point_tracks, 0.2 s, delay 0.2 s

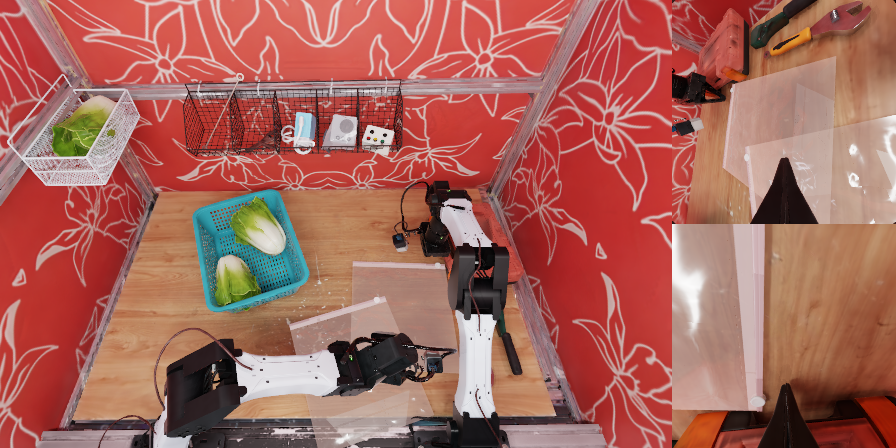R 270 85 1052, -2 58 81, -5 -81 58, 0. L 150 285 829, 53 3 85, 4 100 -6, 0. Camera 913, -1 -61 -79
0: (438.7, 229.9, 0.954)
1: (429.2, 256.3, 1.046)
2: (427.9, 250.4, 1.057)
10: (378.7, 363.3, 0.727)
11: (401.4, 352.3, 0.828)
12: (400.9, 343.4, 0.829)

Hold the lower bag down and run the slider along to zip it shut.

0: (437.8, 232.6, 0.962)
1: (428.5, 259.4, 1.052)
2: (427.1, 253.6, 1.064)
